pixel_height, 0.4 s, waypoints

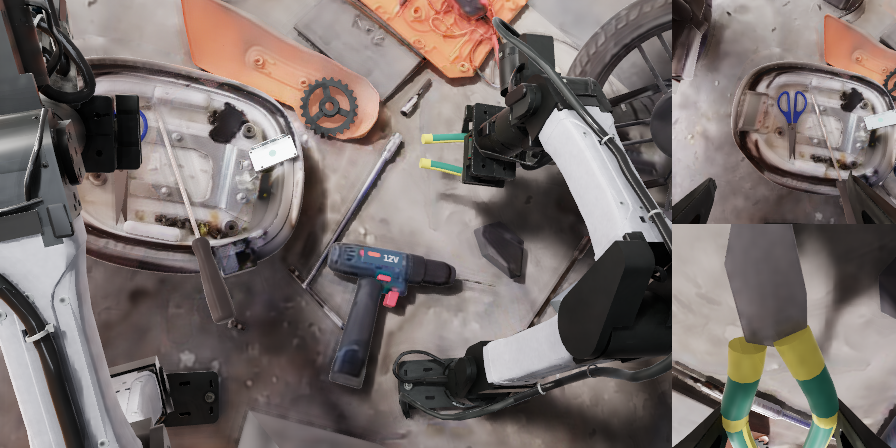R 379 797 302, 1 100 8, -5 8 -100, 68. L -134 576 221, -4 88 48, 100 1 7, 92. Camera 884, 21 95 22, 98 -21 0

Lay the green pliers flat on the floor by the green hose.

R488156055492526498458 L068122308
